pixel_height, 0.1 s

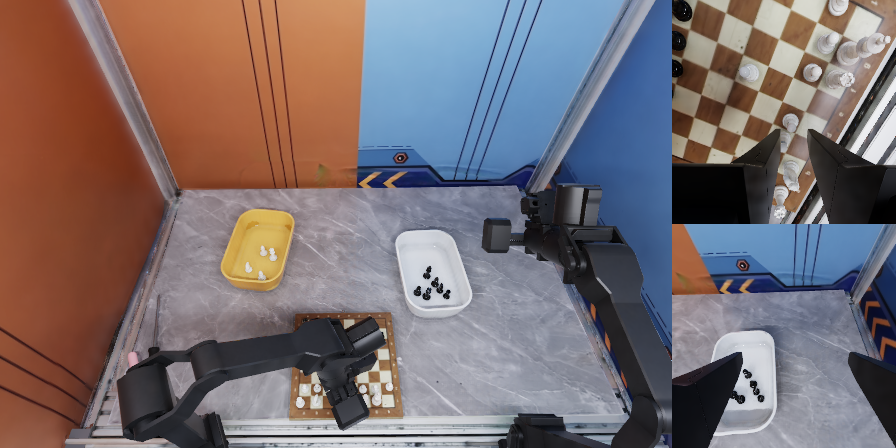R 361 580 480, 0 62 78, 100 1 -1, 86. L 3 819 253, 12 99 4, 41 -1 -91, 21. Camera 878, 0 76 65, 100 0 0

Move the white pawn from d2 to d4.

R518229298 L338385057500500500499
